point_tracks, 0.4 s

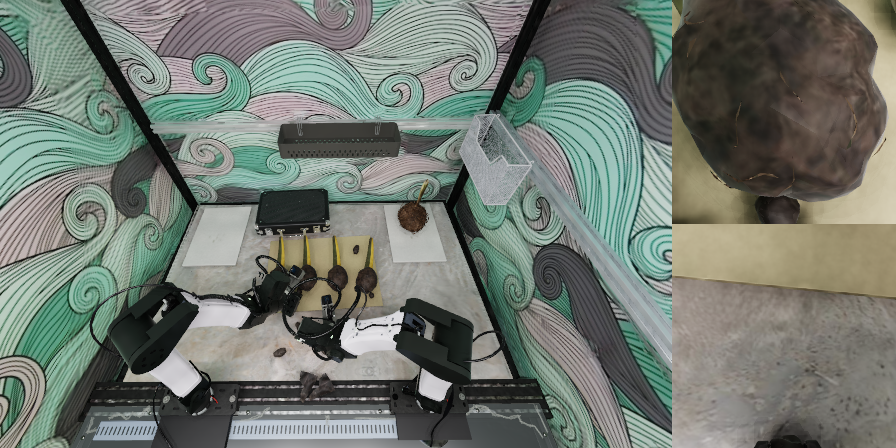R -19 331 857, -9 17 98, 98 -15 11, 14. L -135 237 926, 36 5 93, 85 40 -35, 34. Camera 880, -1 -65 -76
0: (332.8, 339.8, 0.739)
1: (324.5, 331.4, 0.855)
2: (335.4, 329.3, 0.859)
10: (275.5, 302.4, 0.814)
11: (302.2, 298.5, 0.916)
12: (289.5, 290.7, 0.935)

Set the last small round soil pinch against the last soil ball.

0: (332.8, 337.4, 0.729)
1: (325.2, 329.1, 0.846)
2: (334.6, 327.3, 0.849)
10: (257.8, 306.6, 0.763)
11: (287.8, 302.2, 0.866)
12: (274.2, 294.1, 0.884)
